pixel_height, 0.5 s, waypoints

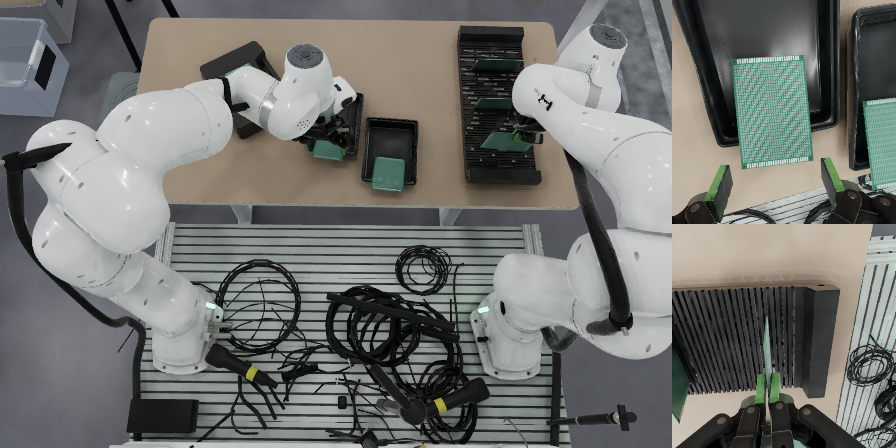R 437 1028 606, -11 99 0, -4 0 -100, 3. L -31 1080 598, 10 99 -3, 98 -10 -18, 82. Camera 1148, 0 94 35, 100 1 0

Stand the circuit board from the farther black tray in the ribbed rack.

R519138113500500500497 L326151062500500500500
